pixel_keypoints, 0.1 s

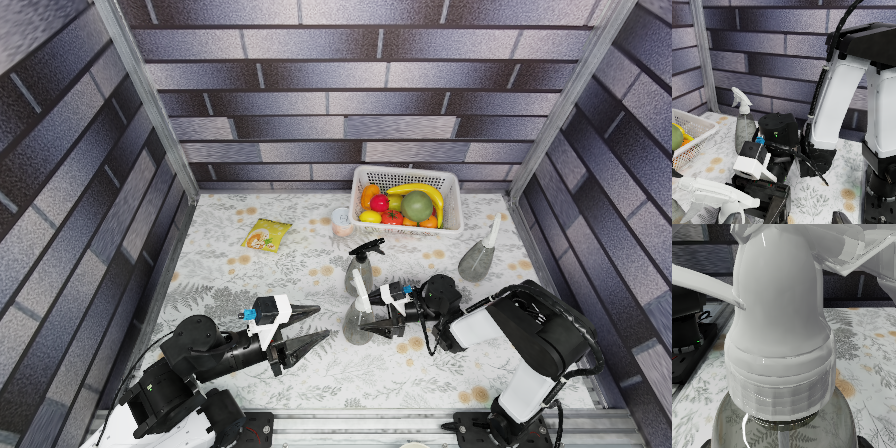R 64 209 784, -100 7 1, -5 -76 65, 62. L -34 166 560, 93 -26 25, 36 72 -59, 45. Camera 884, 0 -63 -77

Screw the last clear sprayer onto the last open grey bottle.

R578633525530656536528633502 L407684488487672479472616484
